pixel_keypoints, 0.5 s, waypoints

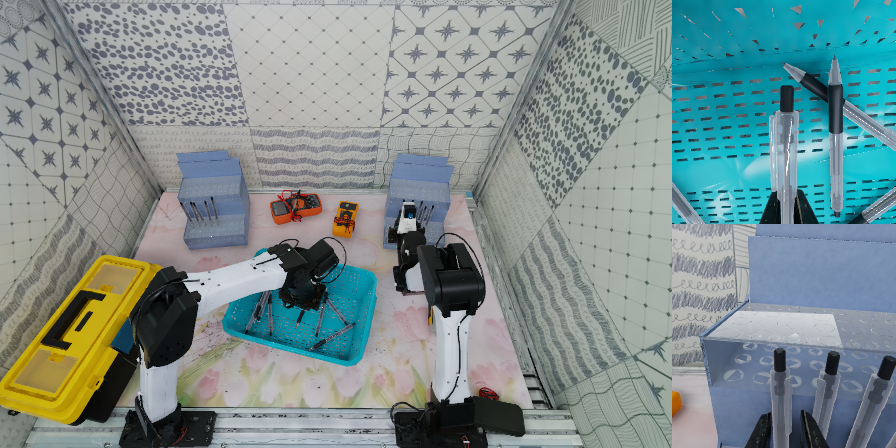R 209 -30 1031, 5 -78 63, 100 1 -7, 18. L -78 207 888, 5 49 87, 95 26 -20, 9. Camera 888, 1 -63 -78

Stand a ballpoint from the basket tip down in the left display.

R573538448564491461574492462 L461580446471606453464603451
